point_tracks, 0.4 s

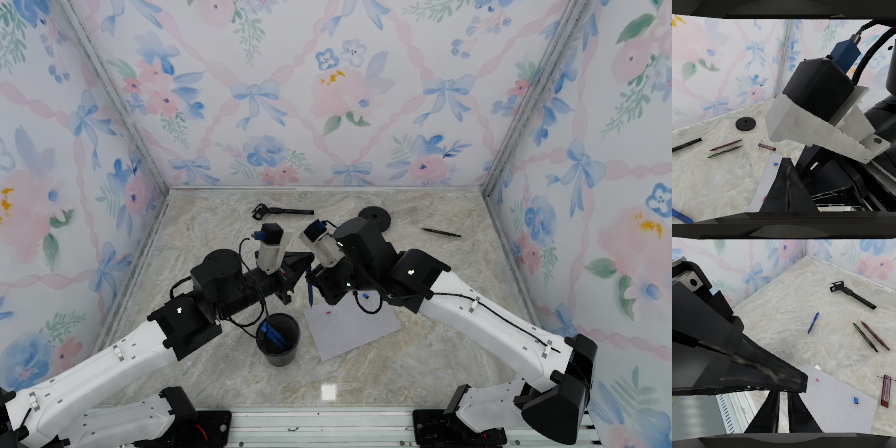R -48 108 693, -69 14 71, 58 -47 67, 9. L -54 67 670, 78 -36 51, 63 46 -63, 0. Camera 888, 1 -63 -78
0: (355.6, 274.7, 0.608)
1: (307.8, 281.2, 0.683)
2: (316.9, 272.9, 0.703)
10: (253.7, 286.2, 0.609)
11: (311.6, 260.9, 0.664)
12: (305.7, 255.6, 0.677)

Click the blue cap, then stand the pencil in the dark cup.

0: (355.8, 275.3, 0.609)
1: (308.4, 279.5, 0.685)
2: (314.5, 273.9, 0.698)
10: (250.3, 279.7, 0.595)
11: (309.7, 255.3, 0.652)
12: (303.7, 250.0, 0.664)
